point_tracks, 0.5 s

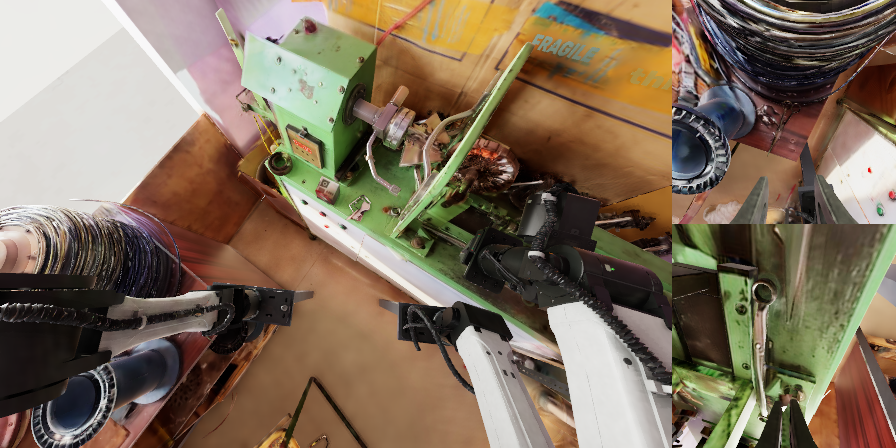R 280 66 467, 5 2 100, -43 90 0, 6. L -515 151 371, -9 26 96, 22 -94 27, 33. Camera 666, -5 -29 -96
0: (508.0, 263.4, 0.347)
1: (469.3, 249.2, 0.467)
2: (464.0, 260.1, 0.467)
10: (-92.7, 326.0, 0.256)
11: (43.1, 296.6, 0.379)
12: (24.3, 329.3, 0.364)

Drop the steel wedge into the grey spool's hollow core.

0: (507.1, 266.5, 0.318)
1: (459.9, 245.1, 0.437)
2: (457.1, 256.6, 0.438)
10: (-46.4, 264.2, 0.283)
11: (73.2, 254.6, 0.405)
12: (54.3, 282.3, 0.393)
